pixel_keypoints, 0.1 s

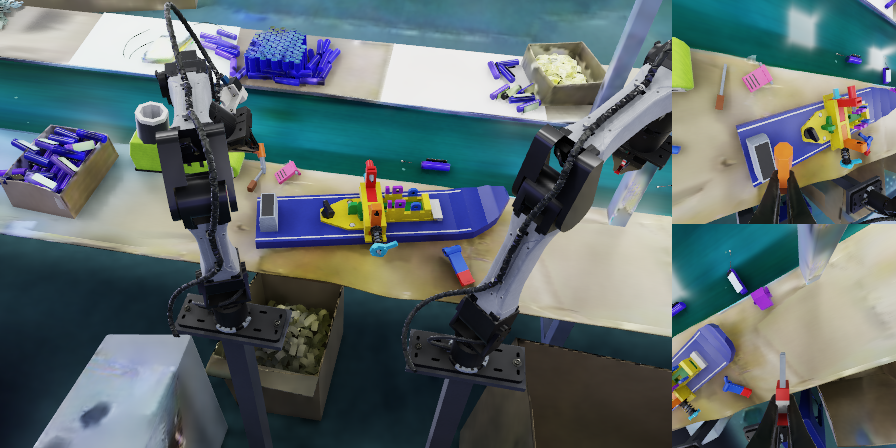R 499 -100 1047, 3 44 90, 80 53 -29, 8. L -166 -154 1188, 49 30 82, 87 -19 -45, 7. Camera 970, 0 -67 -74

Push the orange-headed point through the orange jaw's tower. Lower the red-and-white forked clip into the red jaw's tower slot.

R774340509736392508745403511 L378345500421384501414387499
